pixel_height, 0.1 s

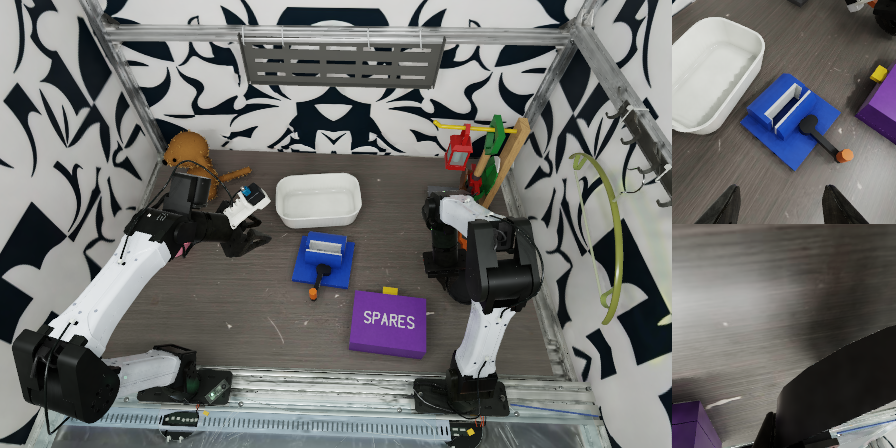R 278 872 412, 20 92 -35, 98 -22 -2, 6. L -163 690 455, 66 66 36, 49 -1 -87, 50. Camera 925, 0 82 57, 100 0 0

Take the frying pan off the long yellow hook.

R454297041485515487494 L261231235500500500499
